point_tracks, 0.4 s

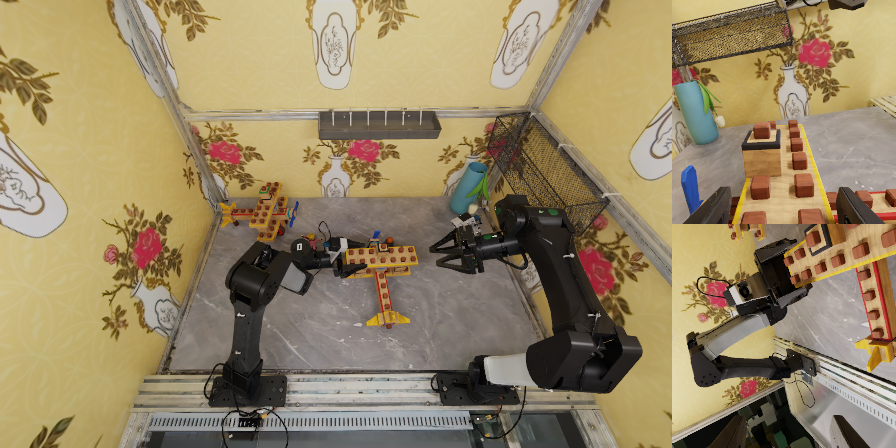R 249 77 674, -84 24 48, 49 69 52, 47. L 78 96 847, 99 -10 -5, 7 87 -48, 62. Camera 882, -2 -65 -76
0: (493.8, 246.1, 0.616)
1: (434.3, 246.8, 0.657)
2: (442.6, 264.4, 0.692)
10: (322.6, 259.3, 0.853)
11: (363.2, 268.2, 0.827)
12: (360.2, 243.2, 0.866)

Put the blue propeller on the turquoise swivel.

0: (493.8, 246.1, 0.617)
1: (434.3, 246.9, 0.657)
2: (442.5, 264.4, 0.692)
10: (322.2, 259.1, 0.852)
11: (363.2, 271.6, 0.822)
12: (359.4, 239.9, 0.871)
